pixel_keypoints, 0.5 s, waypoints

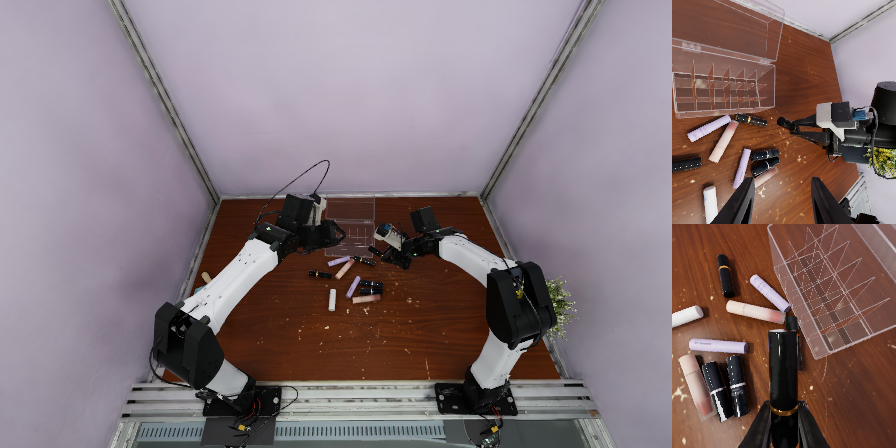R 157 105 917, -62 29 73, 41 -68 61, 18. L 2 35 796, 63 4 77, 76 -24 -61, 42. Camera 872, -2 -63 -77

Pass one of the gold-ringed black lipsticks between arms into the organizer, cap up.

R572535483533540465535533453 L474518517511516518496522511
